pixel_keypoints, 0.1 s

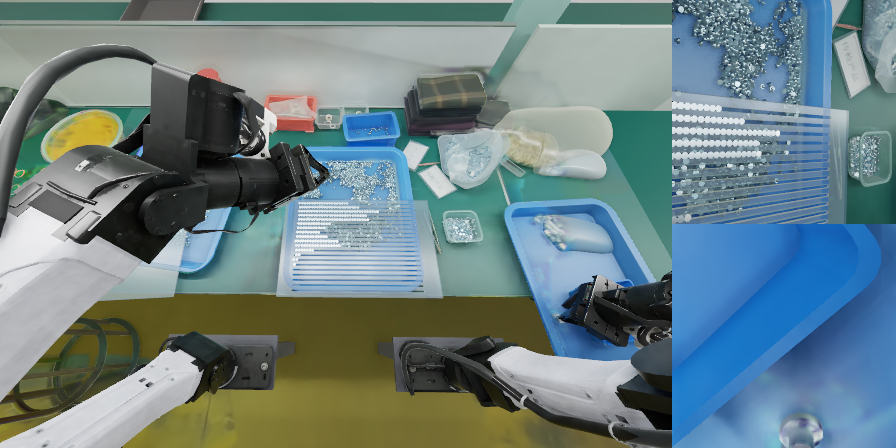R 464 177 498, 3 41 91, -57 75 -32, 21. L -45 -67 398, 56 -15 82, 77 -29 -57, 62. Camera 559, 0 -41 -91

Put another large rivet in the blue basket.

R783623527725620523718649517 L408439500492421497454452503
